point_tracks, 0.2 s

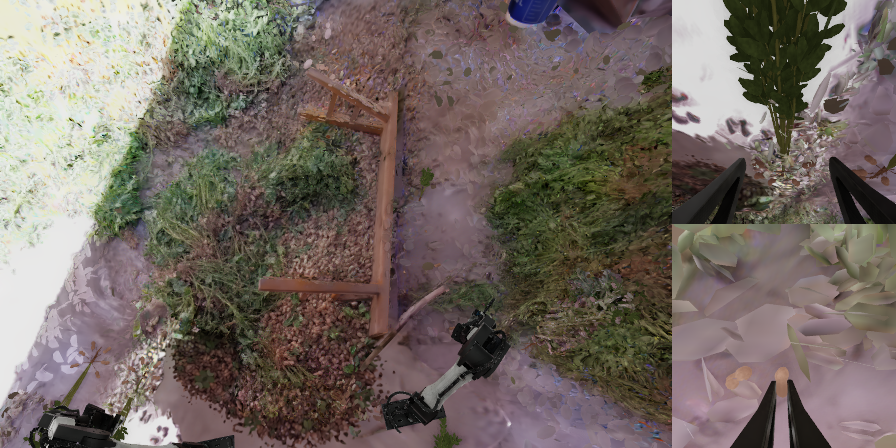R 524 463 1470, 13 26 96, 86 46 -24, 12. L -813 698 1284, 6 33 94, -96 -25 15, 85. Camera 1520, 0 -45 -89
0: (468.9, 337.1, 1.355)
1: (458.7, 333.6, 1.474)
2: (465.9, 337.7, 1.466)
10: (87.7, 423.3, 1.171)
11: (99.1, 411.9, 1.292)
12: (124.2, 421.4, 1.277)

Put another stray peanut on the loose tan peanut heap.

0: (469.4, 334.6, 1.317)
1: (459.2, 331.2, 1.435)
2: (466.2, 335.2, 1.428)
10: (87.7, 423.3, 1.171)
11: (99.2, 411.9, 1.292)
12: (124.1, 421.4, 1.276)
